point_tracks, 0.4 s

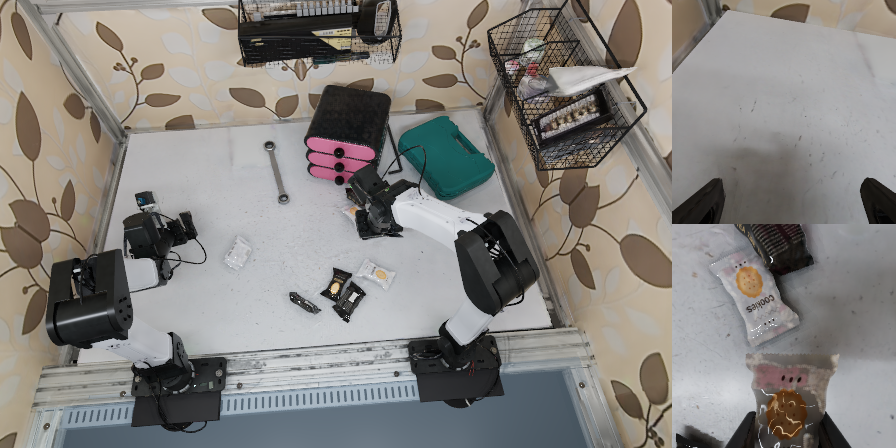R 96 11 1017, -3 21 98, 99 -15 6, 32. L -424 -10 1050, -12 -47 87, 97 -25 0, 90. Camera 969, -1 -50 -87
0: (381.2, 217.4, 0.900)
1: (364.3, 230.0, 1.016)
2: (385.1, 226.8, 1.019)
10: (158.0, 244.5, 0.946)
11: (190.9, 214.9, 1.051)
12: (149.1, 225.5, 1.050)

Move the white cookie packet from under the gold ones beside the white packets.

0: (392.7, 227.0, 0.932)
1: (376.4, 236.8, 1.049)
2: (395.3, 234.9, 1.051)
10: (158.0, 244.4, 0.946)
11: (190.9, 214.8, 1.050)
12: (149.1, 225.4, 1.050)
